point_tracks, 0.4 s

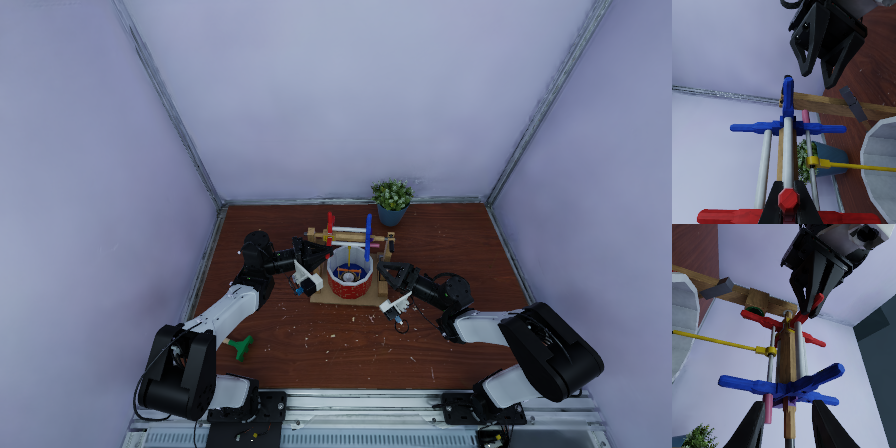R 123 116 763, -87 -44 21, -7 -33 -94, 37. L -20 73 752, 96 -19 18, 2 75 66, 10. Camera 895, -3 -64 -77
0: (423.7, 288.7, 0.738)
1: (381.0, 268.8, 0.790)
2: (382.8, 264.9, 0.737)
10: (283.3, 261.3, 0.731)
11: (328.7, 255.4, 0.762)
12: (328.3, 247.6, 0.742)

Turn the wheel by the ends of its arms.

0: (423.8, 288.6, 0.738)
1: (381.0, 268.8, 0.791)
2: (382.9, 264.8, 0.737)
10: (285.8, 260.6, 0.742)
11: (330.3, 252.7, 0.770)
12: (330.0, 247.9, 0.756)
